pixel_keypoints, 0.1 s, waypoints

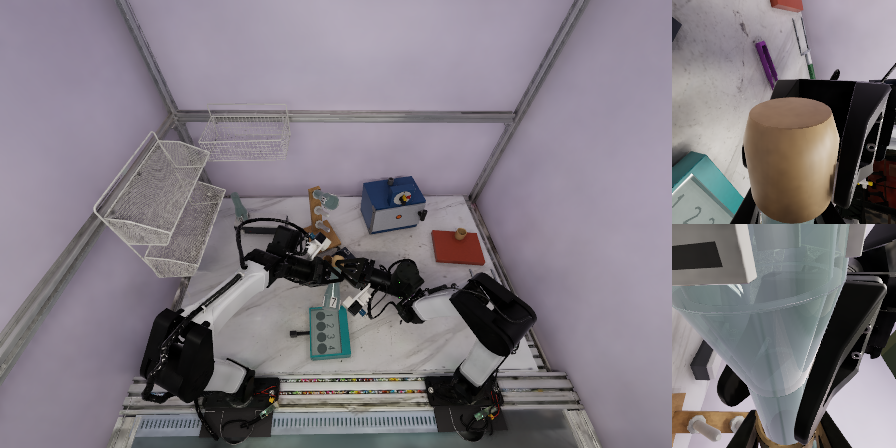R 12 121 786, -94 -31 11, 4 -46 -89, 36. L 1 154 774, 87 31 37, 46 -29 -84, 28. Camera 882, 1 -63 -78

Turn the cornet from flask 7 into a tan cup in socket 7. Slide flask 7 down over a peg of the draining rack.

R544585500504568493505560506 L460566497502582503496585488
